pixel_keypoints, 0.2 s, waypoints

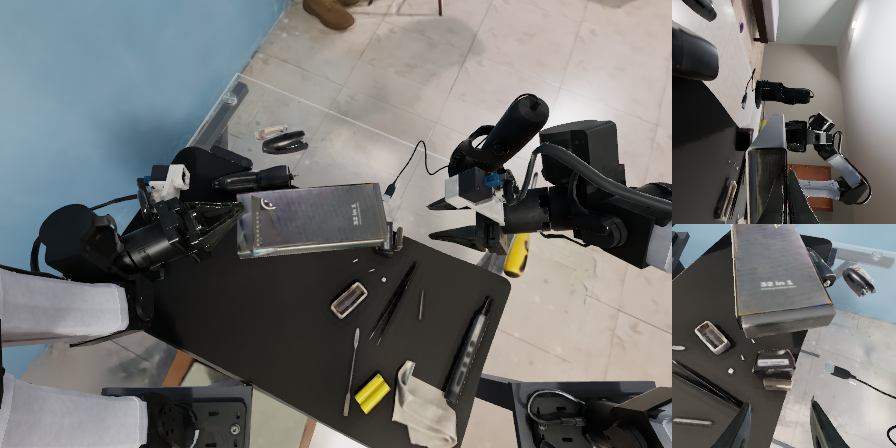R 152 -4 516, -83 9 54, 11 -94 32, 41. L -146 -19 503, 88 -42 21, 4 -38 -92, 2. Camera 587, 2 -32 -95

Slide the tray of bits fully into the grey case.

R692482500601522502601470499 L294569471373495485376501477
